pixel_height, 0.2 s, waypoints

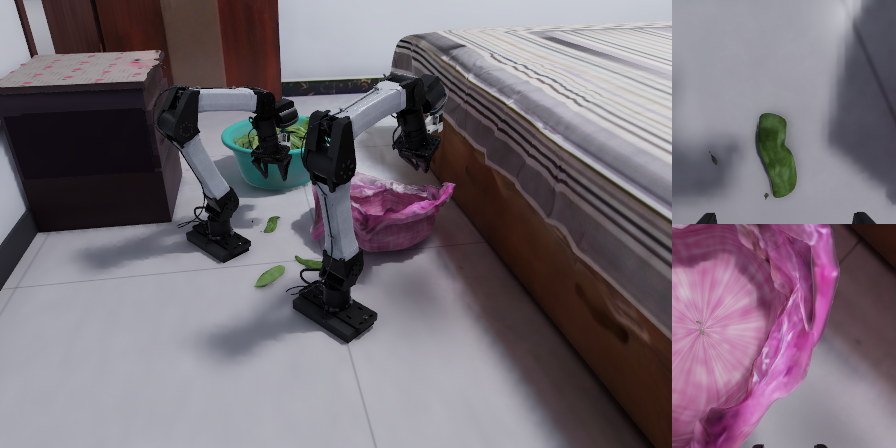R 215 518 1181, 27 90 33, 80 -2 -60, 23. L -185 646 1410, 9 99 11, 94 -5 -34, 61. Camera 797, 0 50 87, 100 0 0

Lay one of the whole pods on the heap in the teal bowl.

R425161310505507499501 L273184127496491504499
